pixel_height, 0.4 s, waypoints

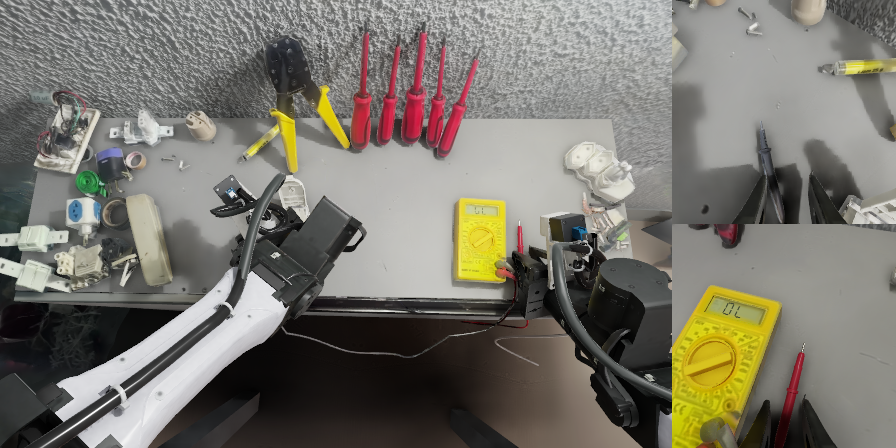R 265 599 93, -16 70 69, 98 1 22, 21. L -137 599 146, -44 71 56, 78 -1 62, 29. Camera 622, -3 97 23, 100 3 0

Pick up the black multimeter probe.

R523259010497500498499 L254230012497499502499
